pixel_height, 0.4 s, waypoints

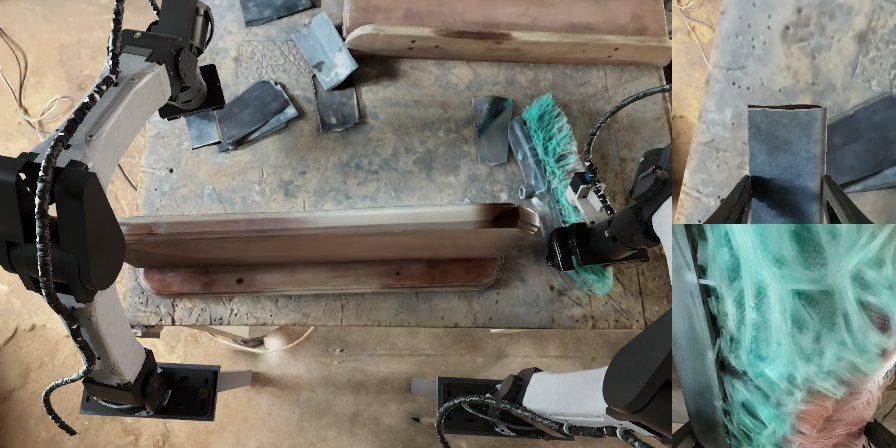R 390 760 166, -3 100 -6, 99 4 12, 87. L -236 729 426, -13 94 31, 96 4 27, 51. Camera 808, 0 96 28, 100 0 0

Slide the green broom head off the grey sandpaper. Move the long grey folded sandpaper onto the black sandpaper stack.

R589251057505513496459 L182089057500534497458
